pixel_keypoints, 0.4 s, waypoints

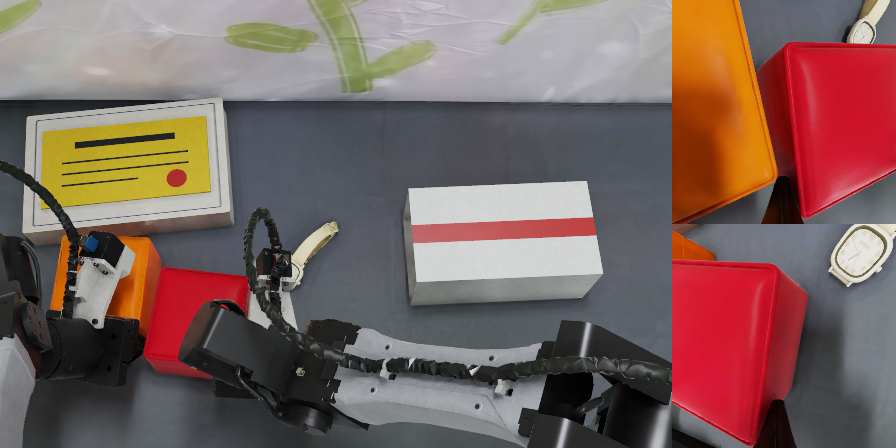R -96 142 906, -35 5 94, 93 11 34, 0. L -211 129 908, 43 10 89, 89 7 -44, 0. Camera 954, 0 -39 -92

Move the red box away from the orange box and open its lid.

R446709491401704489419707489 L237680494324694492309692492
